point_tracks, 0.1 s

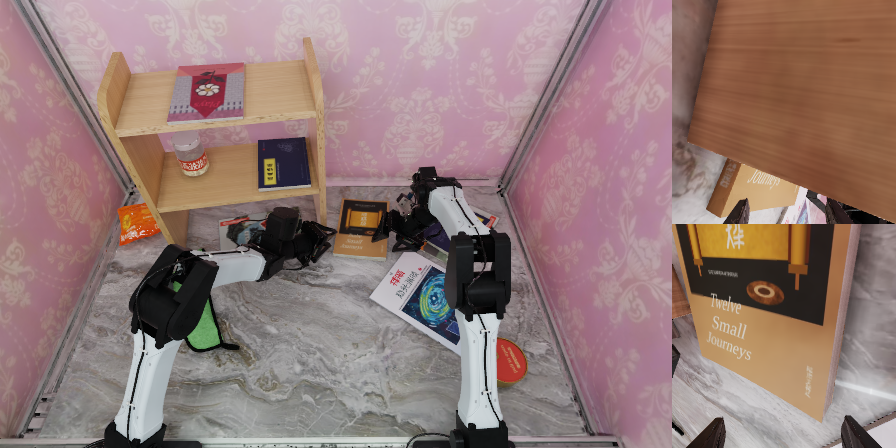R 128 50 1017, -54 48 69, 84 42 36, 61. L -16 38 1025, 69 -13 71, 37 -78 -50, 44. Camera 877, 0 -63 -78
0: (416.8, 220.8, 0.933)
1: (372.8, 237.1, 1.002)
2: (397.7, 249.6, 1.031)
10: (294.5, 246.3, 0.939)
11: (334.2, 229.1, 1.009)
12: (325.3, 247.8, 1.041)

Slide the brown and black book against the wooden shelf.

0: (416.8, 220.9, 0.933)
1: (372.9, 237.2, 1.002)
2: (397.6, 249.6, 1.031)
10: (294.7, 247.1, 0.944)
11: (334.4, 230.0, 1.013)
12: (325.6, 248.9, 1.045)
